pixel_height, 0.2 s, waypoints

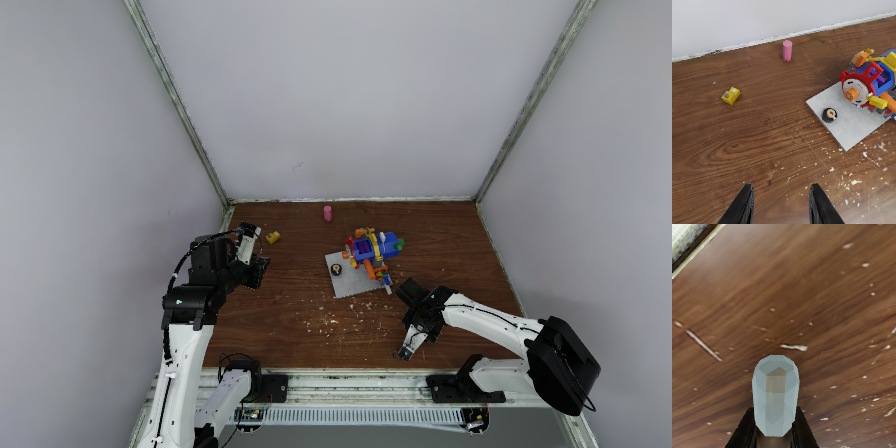R 239 871 279, 2 100 4, -79 -1 61, 23. L -210 596 378, 27 62 74, 94 -1 -33, 39. Camera 910, -1 77 64, 100 2 0

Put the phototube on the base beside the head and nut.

R417327071501503504487 L263255335498498495499
